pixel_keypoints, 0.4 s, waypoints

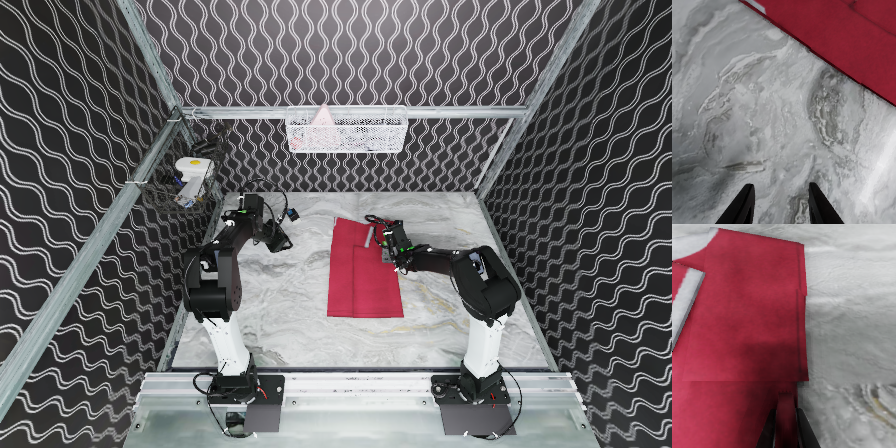R 214 100 1032, 6 -1 100, 100 3 -6, 12. L -168 60 971, 48 26 84, 56 64 -52, 33. Camera 895, 0 -62 -78

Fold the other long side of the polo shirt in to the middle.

R553531447550528452557528449 L428513500457535497448517503
